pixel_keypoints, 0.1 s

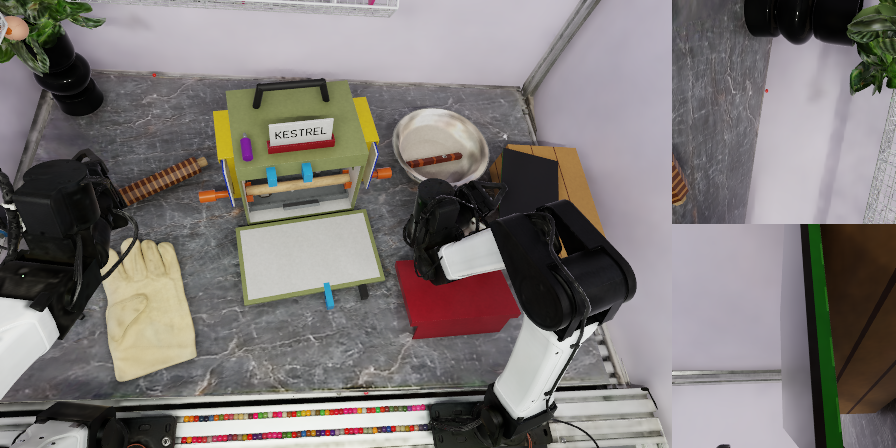R 301 -55 768, 85 -40 35, -14 46 87, 41. L -359 -80 599, -35 -62 70, -7 -73 -68, 41. Camera 734, 9 -44 -89

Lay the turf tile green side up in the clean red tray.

R613493507669448507654470500 L253493500250396503268442498
